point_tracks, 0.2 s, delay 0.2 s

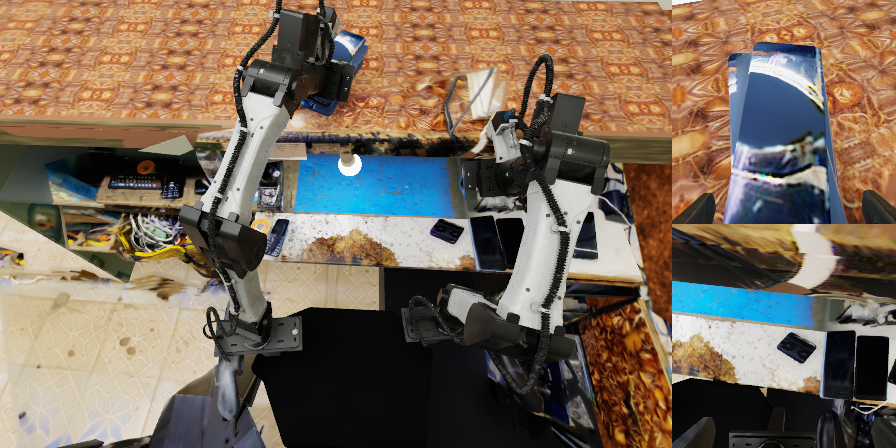R 295 -82 675, -3 -1 100, 100 -7 3, 94. L -14 -313 719, 32 -43 84, 92 33 -19, 89. Camera 875, -1 -47 -88
0: (522.1, 174.0, 0.555)
1: (458.3, 184.4, 0.673)
2: (515.6, 180.3, 0.676)
10: (306.6, 78.0, 0.618)
11: (353.9, 80.5, 0.709)
12: (305.7, 67.6, 0.730)

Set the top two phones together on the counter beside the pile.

10: (311.8, 73.6, 0.613)
11: (354.3, 77.0, 0.711)
12: (304.0, 67.4, 0.726)
